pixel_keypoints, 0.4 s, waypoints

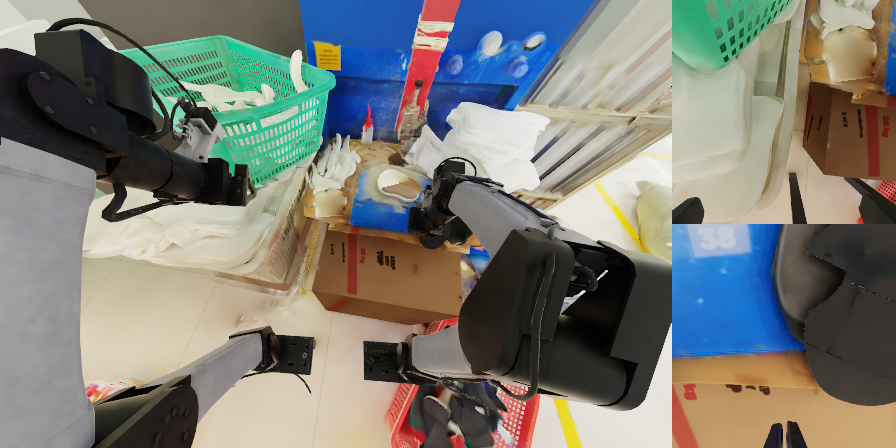R 251 22 574, 7 34 94, 97 20 -15, 4. L -209 -63 365, 7 3 100, 100 3 -7, 92. Camera 583, -4 -51 -86

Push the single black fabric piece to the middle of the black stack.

R599482491582503493587504495 L335424499421453499366451500
